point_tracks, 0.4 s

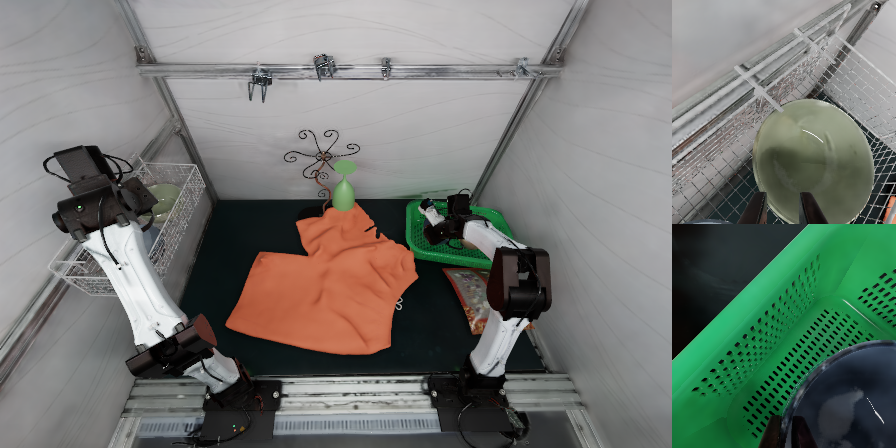R 332 31 993, -23 11 97, 87 -43 25, 7. L -460 -50 618, -44 -12 89, 73 -63 27, 21. Camera 877, 1 -65 -76
0: (447.7, 229.6, 0.877)
1: (424.3, 234.2, 0.990)
2: (430.1, 230.9, 0.997)
10: (118.9, 205.5, 0.511)
11: (141.6, 196.7, 0.624)
12: (124.7, 207.7, 0.613)

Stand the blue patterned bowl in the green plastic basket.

0: (448.7, 228.0, 0.877)
1: (426.1, 230.3, 0.992)
2: (430.4, 227.8, 0.996)
10: (118.6, 207.5, 0.524)
11: (138.6, 201.9, 0.636)
12: (121.3, 213.1, 0.622)
